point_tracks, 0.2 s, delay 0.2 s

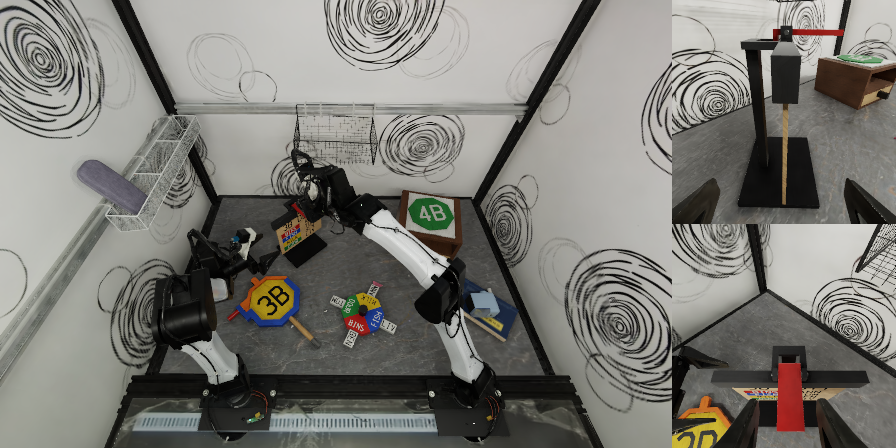R -89 -68 829, -60 -16 78, 72 -53 45, 41. L -222 69 916, 72 -45 53, 69 56 -46, 93. Camera 894, 1 -64 -77
0: (329.5, 205.4, 0.735)
1: (297.4, 205.9, 0.815)
2: (313.4, 195.7, 0.842)
10: (233.8, 265.1, 0.852)
11: (277.8, 256.0, 0.889)
12: (257.6, 235.4, 0.942)

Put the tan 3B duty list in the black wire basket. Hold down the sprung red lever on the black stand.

0: (329.7, 205.4, 0.735)
1: (303.0, 202.4, 0.824)
2: (308.2, 199.1, 0.833)
10: (241.2, 261.1, 0.864)
11: (280.0, 248.1, 0.911)
12: (268.4, 236.4, 0.942)
